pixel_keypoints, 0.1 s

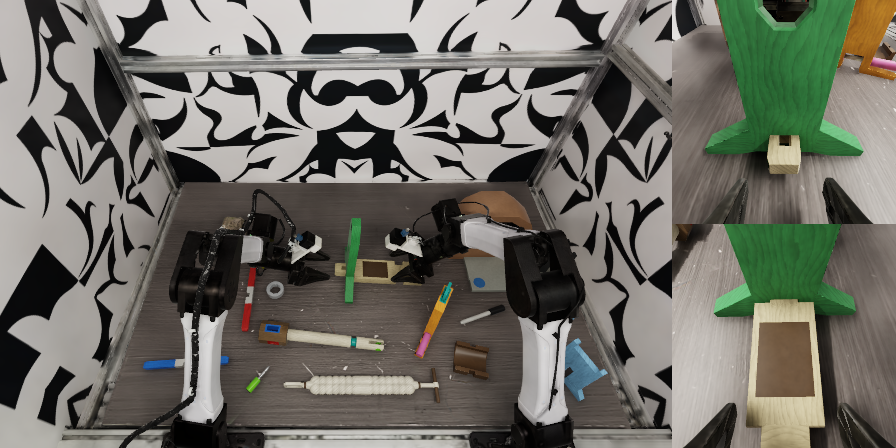R 152 109 989, -75 40 52, 3 -77 64, 71. L -29 112 994, 95 20 25, 0 77 -63, 53. Camera 882, 0 -63 -78

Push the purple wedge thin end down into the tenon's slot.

R600534496560582497557538496 L444551500489584497489545502
